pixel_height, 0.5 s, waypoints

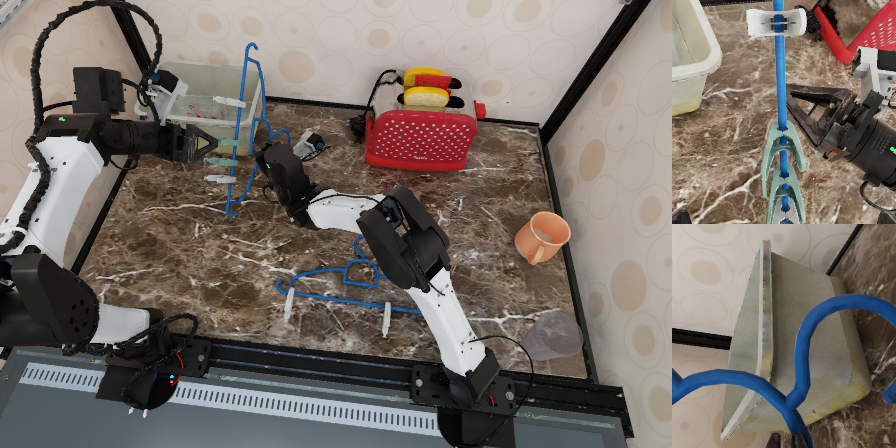R -140 698 627, -37 21 90, 33 94 -8, 6. L -251 579 533, 58 60 55, 80 -31 -51, 84. Camera 837, 2 86 51, 100 -3 0

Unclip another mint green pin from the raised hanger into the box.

R268145139500500500494 L219141223501495498501
